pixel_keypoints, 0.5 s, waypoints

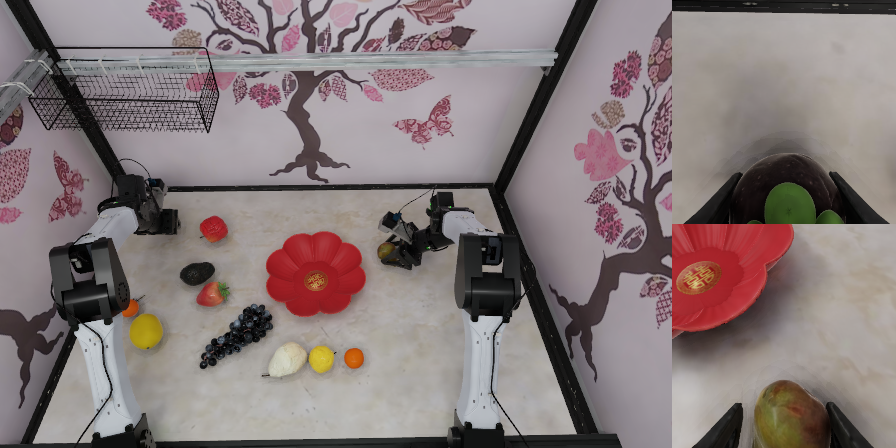R 138 75 1052, -74 29 60, 25 -72 65, 61. L -476 1 1108, 0 9 100, 100 -1 0, 60. Camera 889, 0 -64 -77

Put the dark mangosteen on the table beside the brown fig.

R594522451547560438553514454 L306480434344492434327495443
